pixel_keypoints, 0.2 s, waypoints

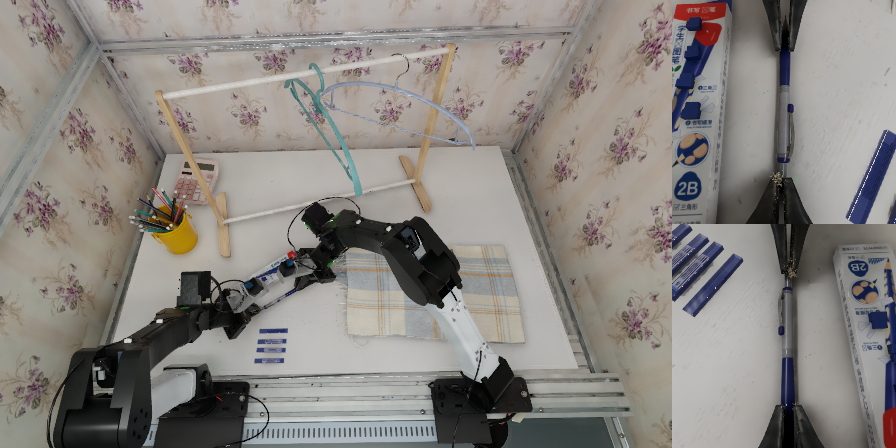R -95 160 981, -57 71 41, -54 -70 47, 8. L -200 214 943, 57 8 81, 55 70 -46, 5. Camera 923, -2 -54 -84

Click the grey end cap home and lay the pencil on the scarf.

R489548498466600498461591494 L382639497422638500419630496
